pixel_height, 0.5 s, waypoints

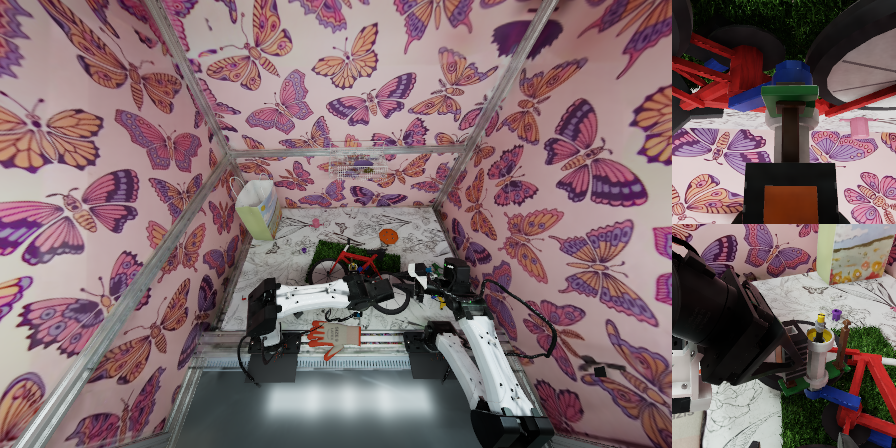R 199 638 270, -92 25 30, 31 -1 95, 34. L 60 707 311, -2 70 71, -100 1 -4, 36. Camera 883, -1 77 64, 100 2 0

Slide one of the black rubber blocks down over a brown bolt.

R396280245499500500499 L354280156500499501464
